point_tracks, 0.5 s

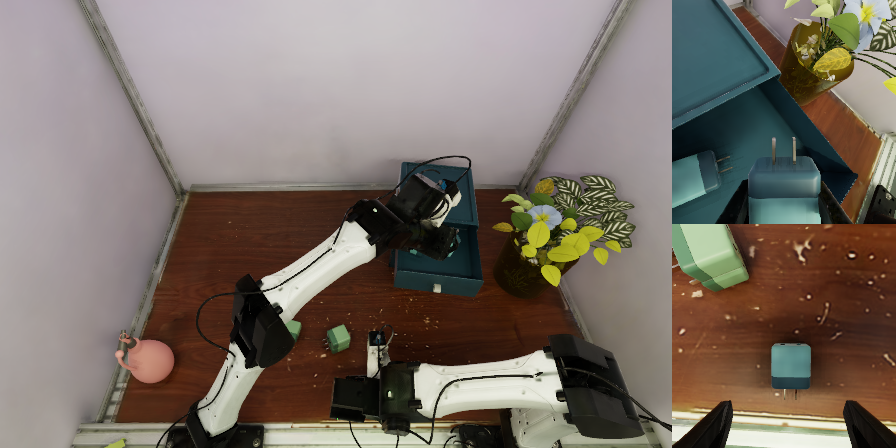R 84 342 764, -3 26 96, 100 -4 4, 78. L 231 37 774, 69 17 70, 63 33 -70, 40. Camera 893, 0 -63 -78
0: (385.3, 399.2, 0.648)
1: (353.0, 389.0, 0.762)
2: (399.6, 386.4, 0.766)
10: (414.2, 232.6, 0.690)
11: (457.2, 246.8, 0.752)
12: (433.3, 236.4, 0.795)

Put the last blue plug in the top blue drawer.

0: (385.7, 399.2, 0.648)
1: (353.5, 388.9, 0.763)
2: (400.4, 386.3, 0.766)
10: (422.8, 233.2, 0.687)
11: (464.0, 242.5, 0.753)
12: (445.5, 235.1, 0.785)
